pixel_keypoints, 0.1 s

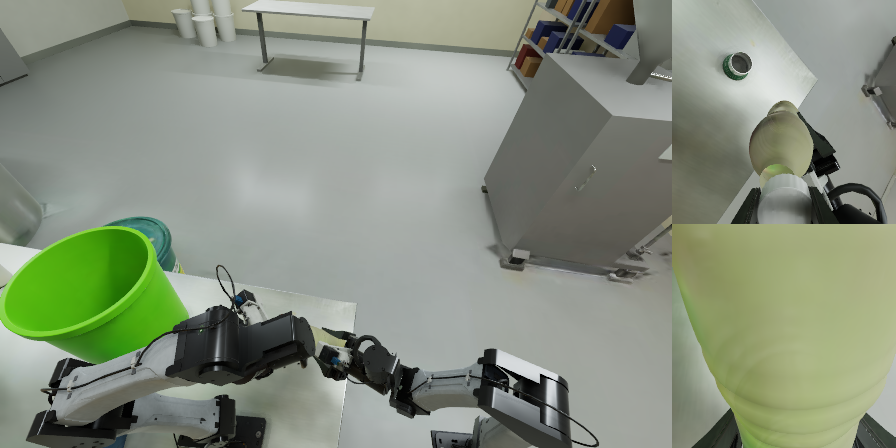R -39 302 741, -82 -26 51, 42 -88 22, 64. L -99 232 591, 19 19 96, 76 -65 -2, 29. Camera 884, 3 -69 -72

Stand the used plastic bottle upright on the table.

R526713509482693506489668498 L412682501442662502435671500
